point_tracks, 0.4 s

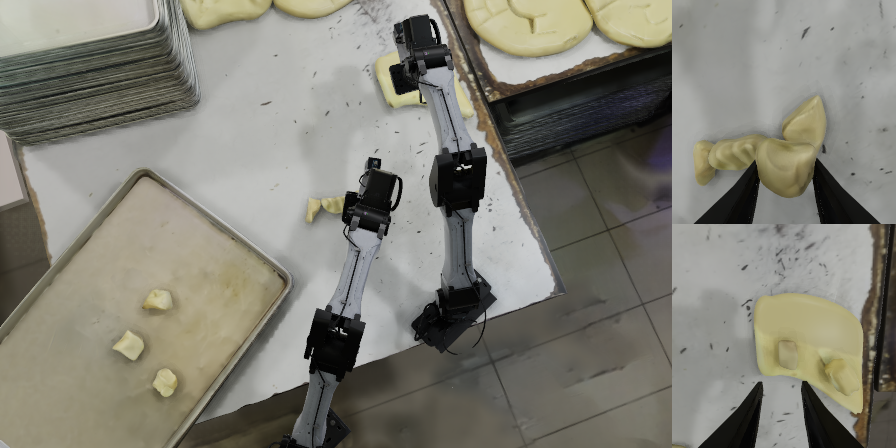R 166 -335 1461, -8 -8 99, 96 -28 5, 42. L 63 -45 1456, -6 -18 98, 98 15 9, 51. Camera 1459, 0 -21 -98
0: (418.3, 71.6, 1.342)
1: (394.8, 83.6, 1.459)
2: (420.2, 76.5, 1.463)
10: (368.6, 213.2, 1.338)
11: (378.1, 206.9, 1.459)
12: (347.8, 202.2, 1.453)

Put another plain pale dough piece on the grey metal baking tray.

0: (418.3, 71.5, 1.341)
1: (394.7, 83.7, 1.459)
2: (420.4, 76.4, 1.462)
10: (368.8, 212.6, 1.337)
11: (378.0, 206.1, 1.457)
12: (348.3, 201.5, 1.451)
